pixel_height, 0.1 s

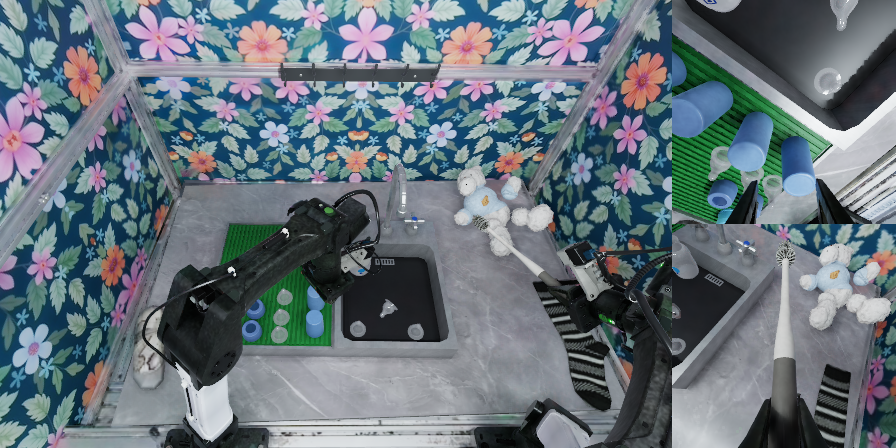R 438 616 351, -23 65 72, 87 -19 45, 19. L -10 701 386, 2 100 2, 60 1 -80, 41. Camera 856, 1 77 63, 100 -1 0

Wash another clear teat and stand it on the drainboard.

R560288240500500500481 L342304122498517503496
